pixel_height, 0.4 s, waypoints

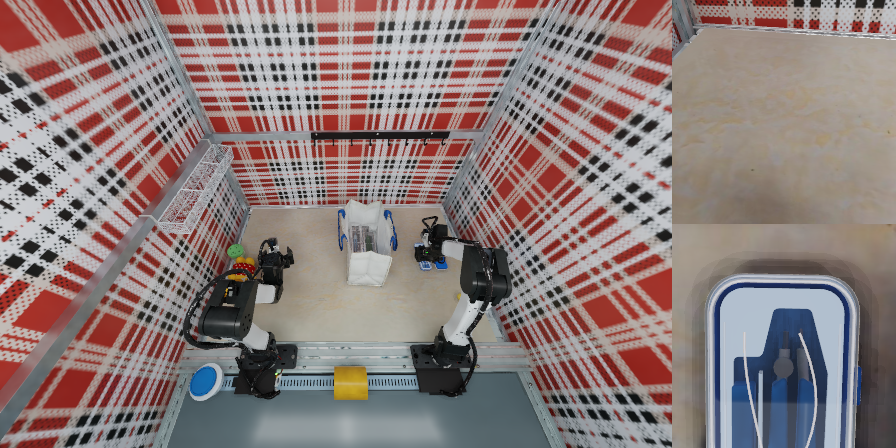R 408 881 536, 0 92 40, 100 0 2, 64. L -265 787 509, -20 32 93, 98 3 20, 91. Camera 895, -1 77 64, 100 1 0

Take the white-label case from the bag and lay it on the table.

R426240165500501500501 L277251108
